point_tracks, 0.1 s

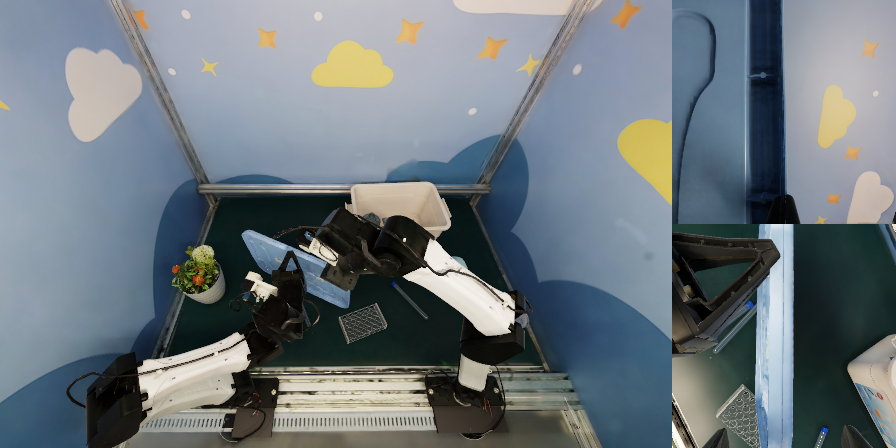R -4 91 635, -37 20 91, 41 -84 35, 60. L -115 81 692, -7 -82 57, -4 -57 -82, 1. Camera 884, 0 -64 -77
0: (356.8, 259.0, 0.526)
1: (327.0, 278.9, 0.621)
2: (341.1, 248.2, 0.649)
10: (289.6, 302.1, 0.624)
11: (290.1, 253.8, 0.684)
12: (291.5, 257.6, 0.701)

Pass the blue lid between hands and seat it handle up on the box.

0: (357.1, 259.3, 0.526)
1: (327.7, 278.9, 0.621)
2: (341.7, 248.3, 0.649)
10: (289.3, 302.4, 0.624)
11: (290.1, 254.0, 0.684)
12: (291.4, 257.7, 0.700)
